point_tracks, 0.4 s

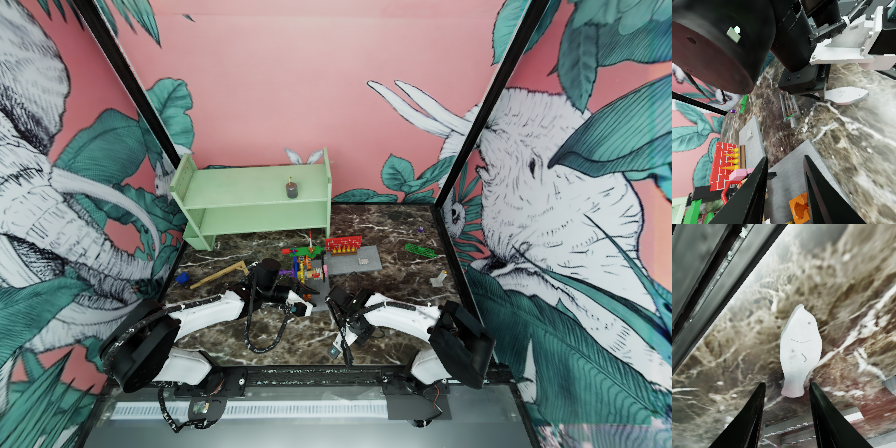R 60 361 823, -3 62 78, -73 -55 41, 42. L -71 241 802, 88 25 40, -28 96 2, 35. Camera 891, 2 -63 -77
0: (357.5, 321.4, 0.730)
1: (361.3, 339.9, 0.811)
2: (347.0, 326.2, 0.836)
10: (277.6, 293.7, 0.754)
11: (311.6, 306.8, 0.803)
12: (316.3, 290.5, 0.802)

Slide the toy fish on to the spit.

0: (355.5, 321.7, 0.739)
1: (358.9, 340.4, 0.819)
2: (344.7, 326.6, 0.845)
10: (277.6, 293.6, 0.754)
11: (311.6, 306.8, 0.803)
12: (316.3, 290.5, 0.802)
